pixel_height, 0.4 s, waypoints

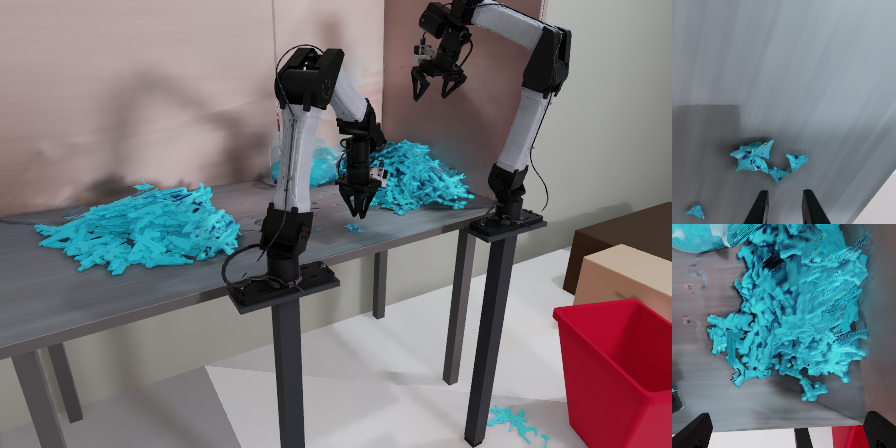R 260 193 1336, -21 90 39, 88 0 48, 95. L 58 456 1124, 3 100 5, 77 1 -64, 22. Camera 505, 0 40 92, 100 0 0

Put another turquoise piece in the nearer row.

R431095312 L362221028498517502501
